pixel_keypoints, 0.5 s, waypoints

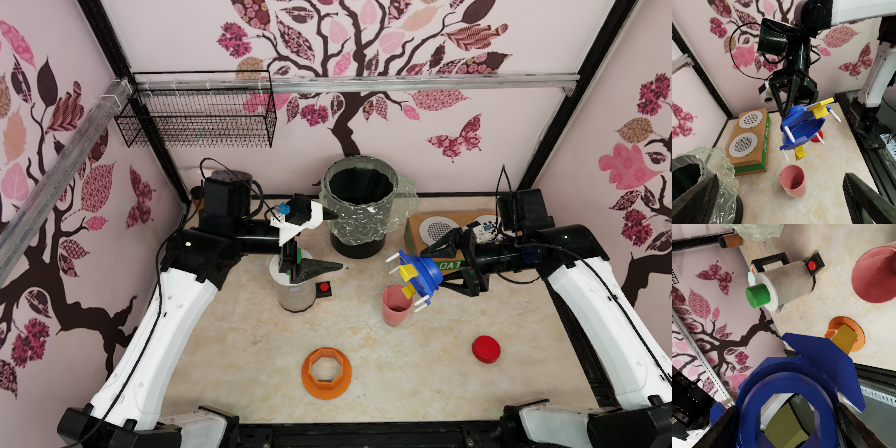R 189 84 696, -80 23 55, 47 81 35, 65. L -5 27 611, 97 5 24, 6 90 -43, 91. Camera 905, -1 -65 -76

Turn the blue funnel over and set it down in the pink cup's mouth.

R647524468574526428580555416 L423520483497569484493482478
